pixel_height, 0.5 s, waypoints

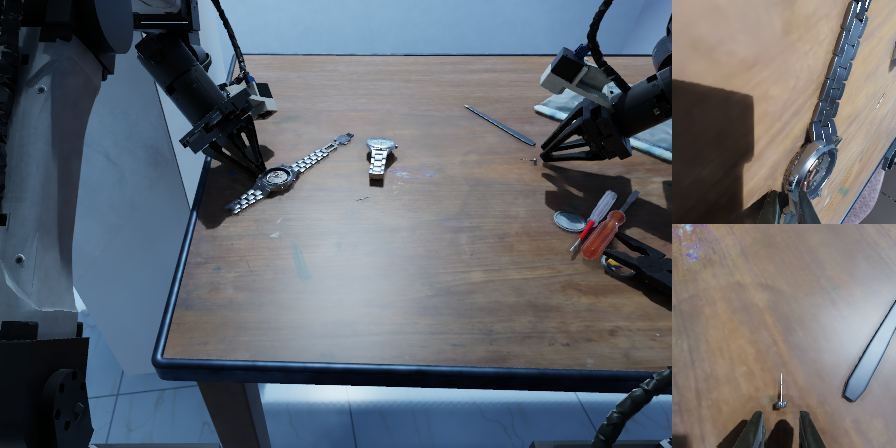R 304 352 541, -65 72 25, 37 1 93, 23. L -108 360 506, 60 74 -30, 69 -67 -28, 13. Camera 377, 1 67 74, 100 -1 0

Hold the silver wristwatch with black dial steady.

R547154018500500499501 L256163021505501502500
